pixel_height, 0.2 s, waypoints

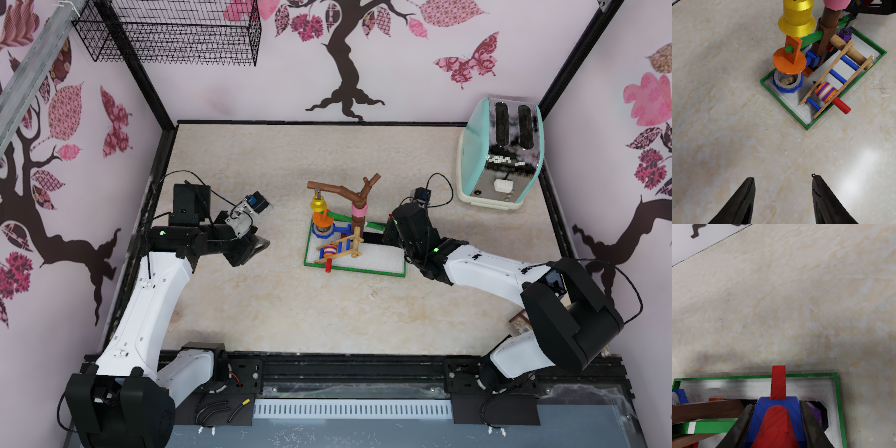R 152 830 465, -17 66 73, 93 35 -10, 32. L -165 738 380, 51 74 43, 64 0 -77, 41. Camera 918, 0 87 49, 100 0 0

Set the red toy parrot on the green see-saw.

R396224088500500500526 L258237180500500500499
